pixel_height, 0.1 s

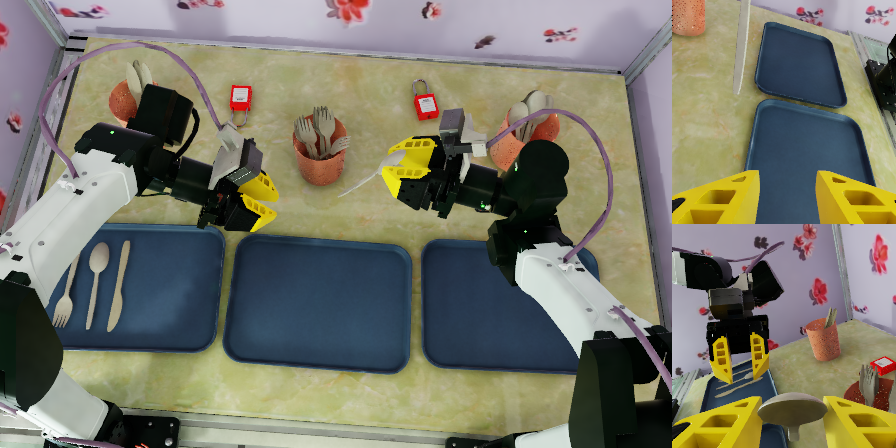R 86 629 317, -95 1 30, 29 27 92, 31. L -87 686 279, 90 42 -15, -3 -27 -96, 29. Camera 879, 1 94 34, 100 -1 0

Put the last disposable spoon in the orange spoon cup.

R419154240496516489469 L245193203503488505521
